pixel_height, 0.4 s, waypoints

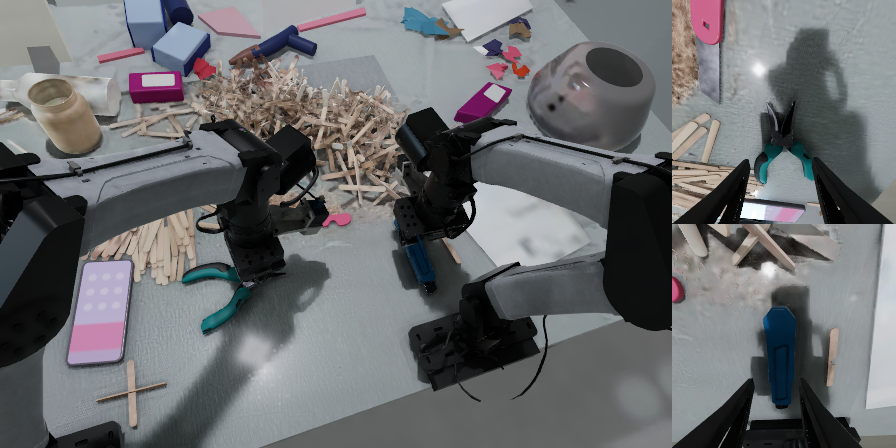R 207 658 378, -1 100 3, 96 0 27, 47. L -60 640 314, 0 100 0, 42 0 -91, 63. Camera 703, 9 85 51, 99 -11 0

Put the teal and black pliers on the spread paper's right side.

R476199109522498507501 L253274017499501502501
